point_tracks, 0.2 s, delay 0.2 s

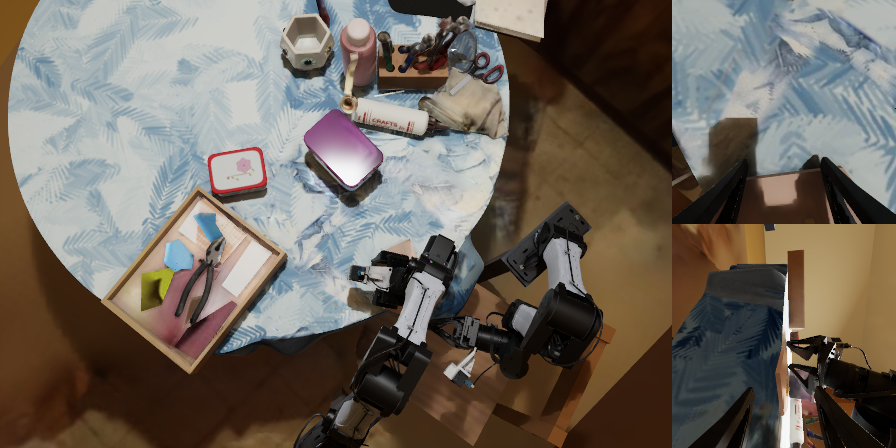R 218 224 1354, -96 -24 14, -8 -25 -97, 60. L 85 122 1371, -53 1 85, 18 -98 13, 73. Camera 1387, -1 -18 -98
0: (488.4, 339.3, 1.338)
1: (433.2, 326.5, 1.393)
2: (435.9, 323.4, 1.316)
10: (407.1, 281.8, 1.269)
11: (377.2, 257.9, 1.377)
12: (370.1, 298.8, 1.365)

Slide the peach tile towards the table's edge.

0: (488.4, 339.5, 1.337)
1: (433.2, 326.6, 1.392)
2: (435.9, 323.6, 1.316)
10: (403.2, 283.7, 1.253)
11: (372.9, 264.5, 1.364)
12: (368.6, 305.9, 1.347)
